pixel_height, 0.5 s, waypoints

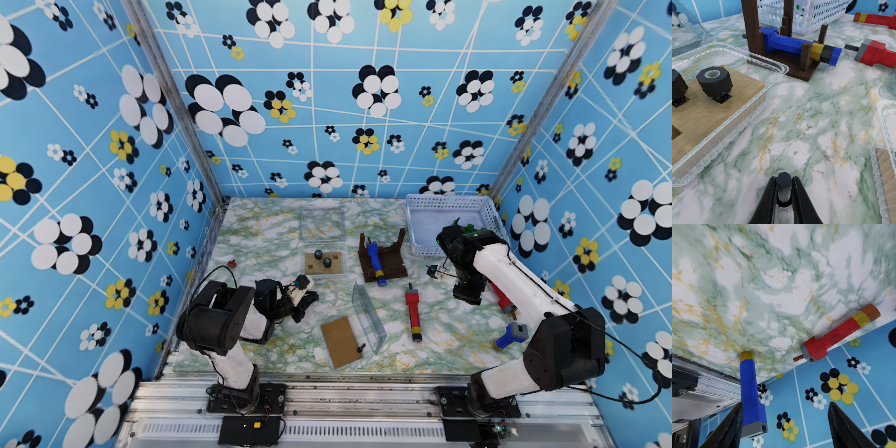R 387 740 363, 45 89 1, 45 -24 86, 62. L -73 855 406, 76 40 52, 58 -4 -81, 9. Camera 896, 0 77 64, 100 0 0

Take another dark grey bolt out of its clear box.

R500313166476484489501 L314299029506502498491
